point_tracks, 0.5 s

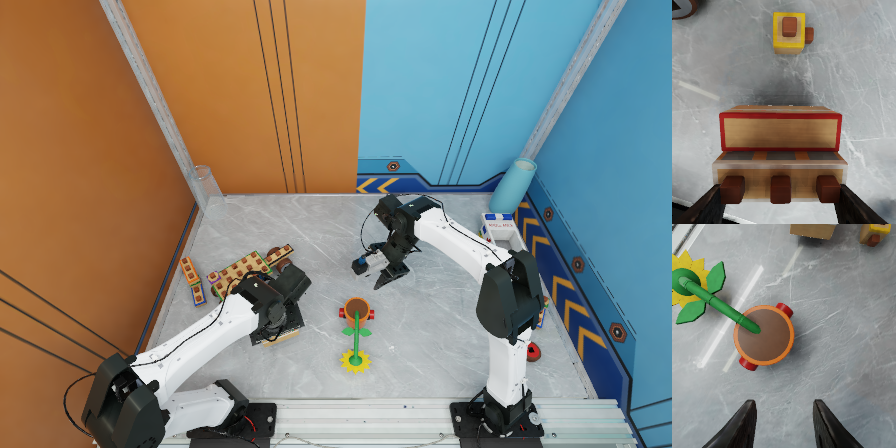R 97 147 835, -42 73 53, -51 -68 53, 41. L -147 253 793, -9 45 89, 93 -29 24, 77. Camera 871, -1 -65 -76
0: (397.0, 248.4, 0.771)
1: (379.6, 289.1, 0.819)
2: (366.3, 271.1, 0.851)
10: (272.6, 316.7, 0.686)
11: (295.6, 318.9, 0.804)
12: (257.8, 332.9, 0.782)

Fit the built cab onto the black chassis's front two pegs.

0: (396.9, 248.4, 0.771)
1: (379.6, 289.2, 0.819)
2: (366.3, 271.2, 0.851)
10: (261.5, 272.3, 0.642)
11: (282.0, 287.8, 0.751)
12: (257.9, 291.1, 0.745)
